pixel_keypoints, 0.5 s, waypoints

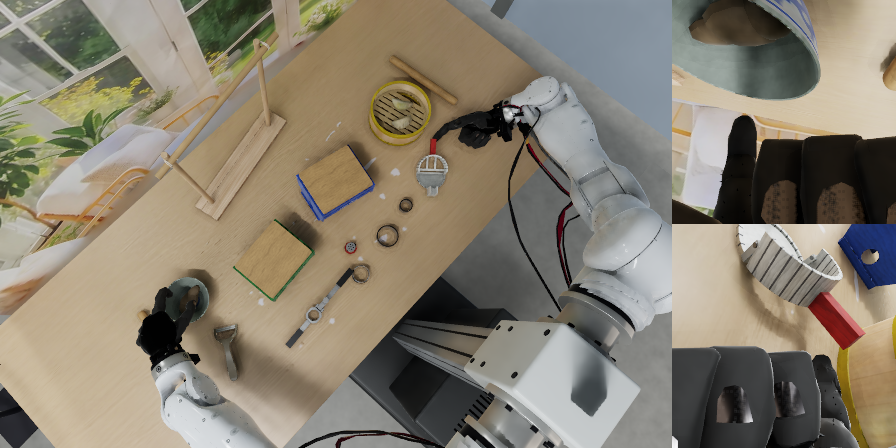R 309 -214 1138, -85 39 -34, 33 -10 -94, 81, tips -40 -108 180, -32 -217 185, 3 -140 115, 13 -136 104, 23 -130 90. L -371 185 1019, 35 -55 76, -92 -35 17, 41, tips -35 126 185, -33 188 186, -9 137 114, 2 136 103, 13 133 91. Camera 1130, 1 -20 -98

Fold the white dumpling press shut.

R649361483603391487627374479t500500500i500500500 L310673500333608501356625499t500500500i500500500
